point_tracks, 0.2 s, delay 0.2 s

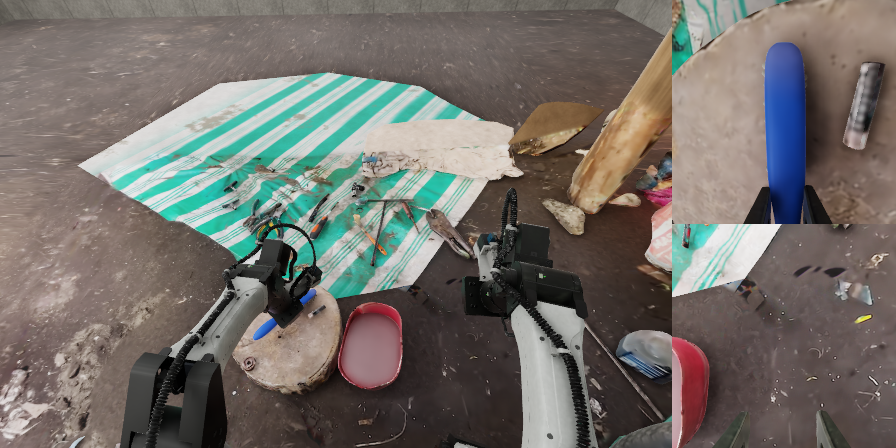R 282 149 639, 5 27 96, 100 3 -6, 40. L -115 210 780, 12 45 89, 67 62 -41, 20. Camera 813, -3 -68 -73
0: (503.7, 295.2, 0.523)
1: (461.2, 297.7, 0.640)
2: (492.0, 299.1, 0.637)
10: (274.9, 297.6, 0.674)
11: (294.2, 315.5, 0.772)
12: (284.3, 303.7, 0.788)

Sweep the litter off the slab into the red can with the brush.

0: (503.7, 295.1, 0.523)
1: (461.3, 297.5, 0.640)
2: (491.9, 298.9, 0.637)
10: (286.1, 308.0, 0.656)
11: (298.1, 324.8, 0.756)
12: (292.5, 318.9, 0.764)
